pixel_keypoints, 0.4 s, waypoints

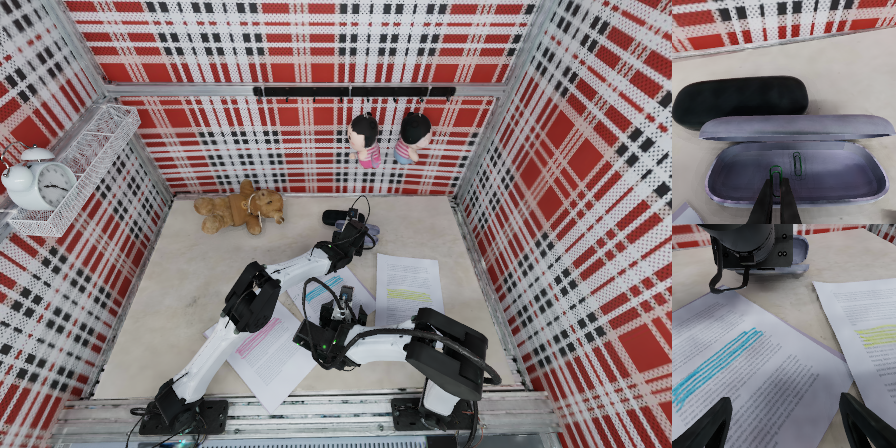R 30 236 870, 19 -36 91, 97 18 -14, 79. L 51 39 1049, 16 -27 95, 98 17 -12, 7. Camera 899, 1 -63 -78

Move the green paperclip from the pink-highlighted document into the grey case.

R503667499495619499525628500 L509534508516517508512516507
